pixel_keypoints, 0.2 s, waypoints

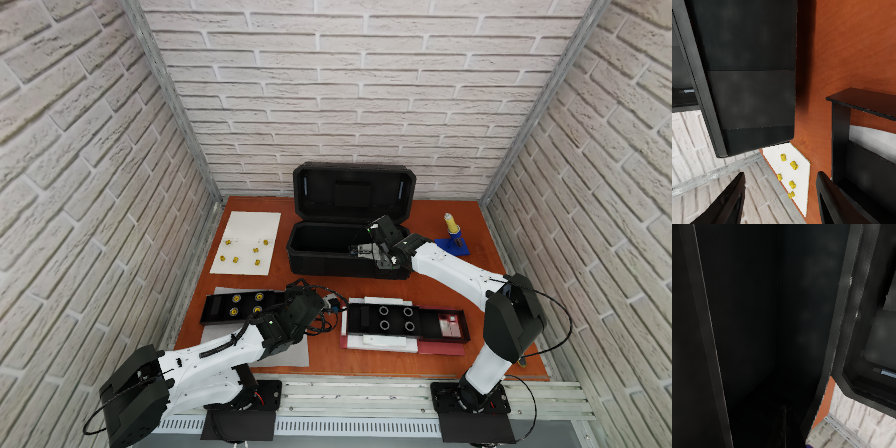R 154 81 899, 2 2 100, -1 -100 2, 0. L -103 192 828, 1 -34 94, -3 94 34, 50. Camera 895, 1 -63 -78

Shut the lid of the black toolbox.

R554553499548549500547540499 L460635500466613502466579498
